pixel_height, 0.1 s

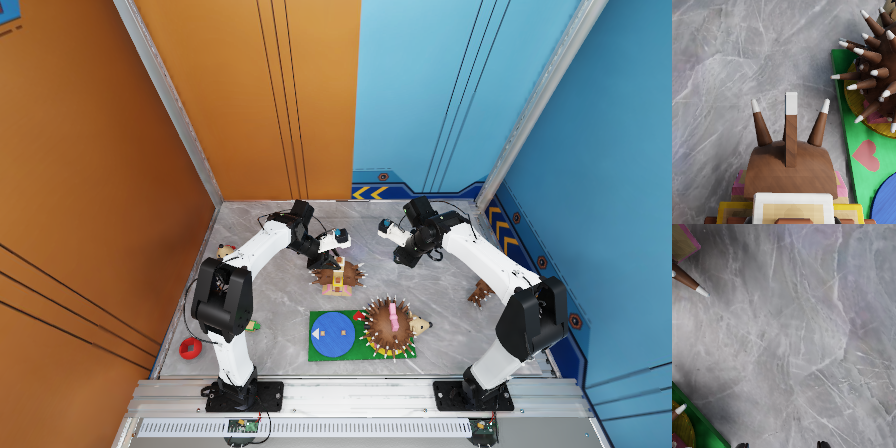R 191 714 470, -25 93 26, 61 -5 79, 30. L 0 721 454, 73 68 -6, -4 -6 -100, 31. Camera 884, 0 76 65, 100 1 0

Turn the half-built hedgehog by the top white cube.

R400254179504501501500 L340256175507471494469
